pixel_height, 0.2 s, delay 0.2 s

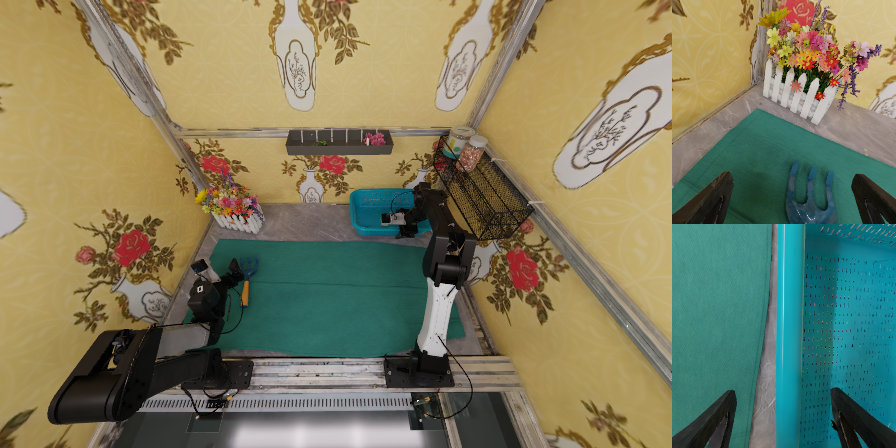R 252 702 555, -32 92 21, -2 -23 97, 69. L -417 677 370, -28 19 94, 93 -20 31, 92. Camera 805, -1 77 64, 100 1 0

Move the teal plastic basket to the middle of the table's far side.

R393233059500503500460 L222266128
